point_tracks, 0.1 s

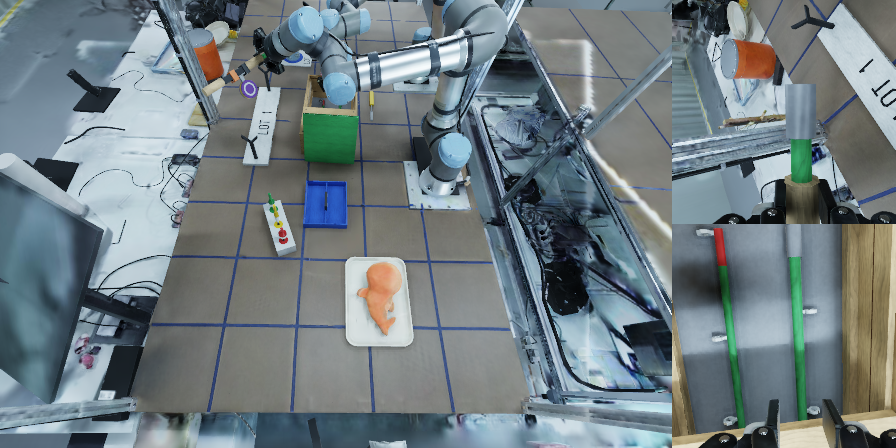R -5 -563 1290, 7 54 84, 99 4 -11, 30. L -252 -547 960, -60 -17 78, 46 73 51, 24. Camera 1014, 3 -48 -87
0: (332.7, 70.5, 1.189)
1: (329.3, 97.2, 1.292)
2: (340.5, 97.1, 1.287)
10: (275.5, 47.7, 0.866)
11: (263.6, 65.3, 0.971)
12: (255.7, 51.8, 0.949)

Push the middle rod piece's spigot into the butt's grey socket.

0: (332.0, 72.2, 1.205)
1: (330.2, 97.6, 1.312)
2: (341.2, 96.6, 1.306)
10: (275.5, 47.7, 0.866)
11: (261.5, 61.7, 0.965)
12: (257.9, 55.5, 0.955)
